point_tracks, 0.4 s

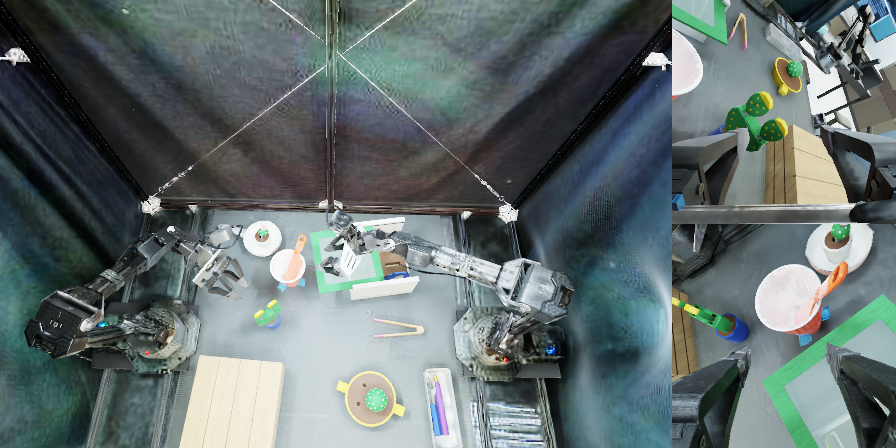R -32 91 1085, -77 21 60, 35 -65 68, 57. L -240 168 1046, 79 60 13, -7 29 -95, 65. Camera 1220, 2 -43 -90
0: (360.4, 250.5, 1.013)
1: (318.4, 268.7, 1.059)
2: (329.2, 248.3, 1.111)
10: (202.6, 262.4, 1.031)
11: (236.8, 297.7, 1.005)
12: (246.4, 282.8, 1.086)

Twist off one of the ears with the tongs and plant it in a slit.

0: (378.4, 269.8, 1.011)
1: (335.1, 288.9, 1.052)
2: (343.0, 265.5, 1.104)
10: (204.4, 260.7, 1.064)
11: (234.8, 297.1, 1.035)
12: (248.1, 280.3, 1.113)
